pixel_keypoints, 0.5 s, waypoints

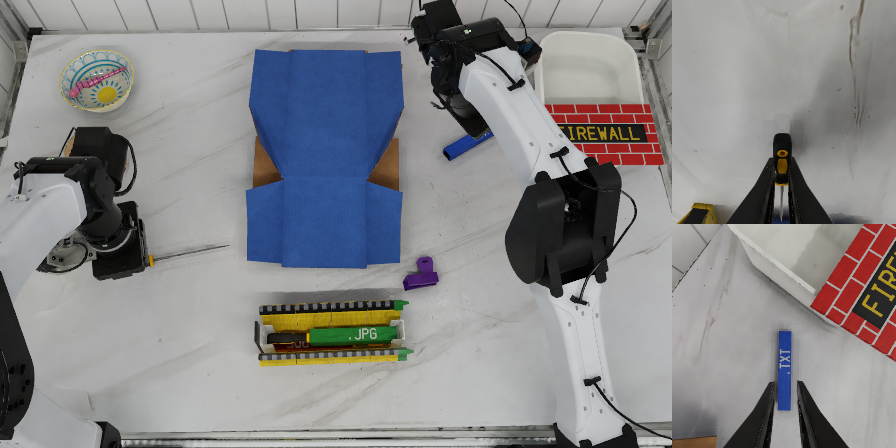R 229 -169 914, 42 11 90, 54 76 -35, 24. L -296 55 862, 1 41 91, -24 -88 40, 14. Camera 846, 0 -40 -91

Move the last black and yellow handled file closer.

R628303500635323501655356499 L280500517307539512309556519
